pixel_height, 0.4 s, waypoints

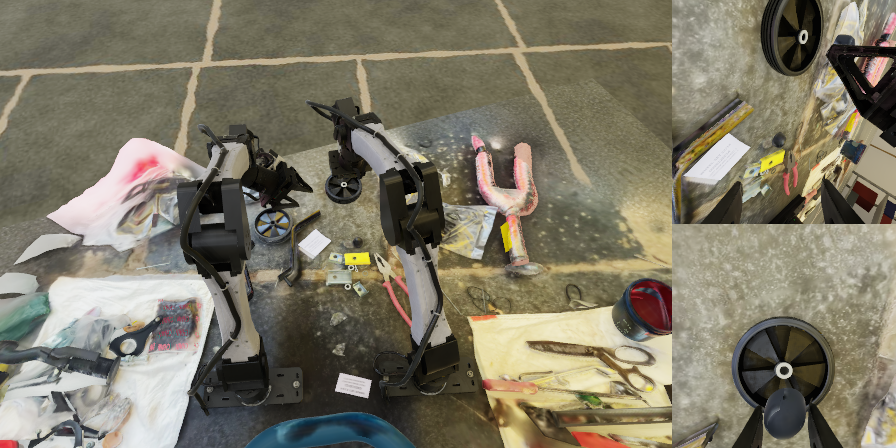R 27 815 685, -8 95 31, 98 2 19, 28. L -85 776 584, 72 68 13, 64 -73 24, 50. Camera 897, 0 84 54, 100 0 0

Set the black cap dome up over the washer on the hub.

R347176067501501498489 L301196121500500500501
